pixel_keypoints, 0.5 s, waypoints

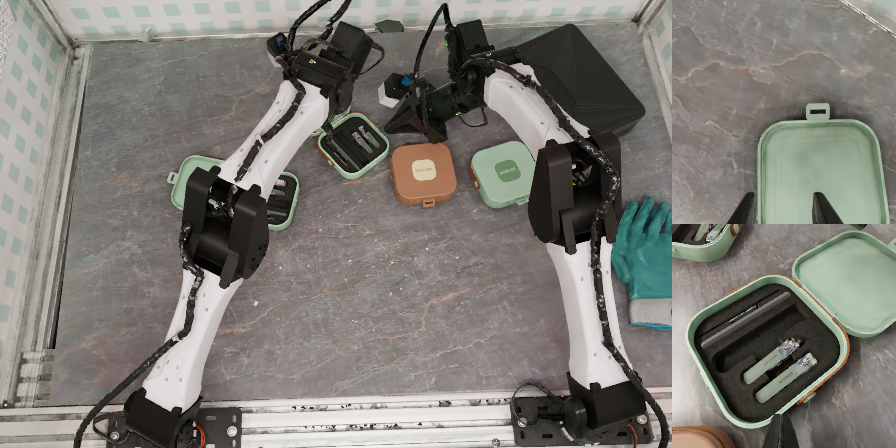R 100 -171 970, -77 28 57, -6 -93 37, 0. L -61 -216 962, -31 -16 94, 80 -58 16, 34. Camera 880, -2 -37 -93

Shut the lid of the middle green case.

R609315498549362493548347493 L480319514472314513445341508
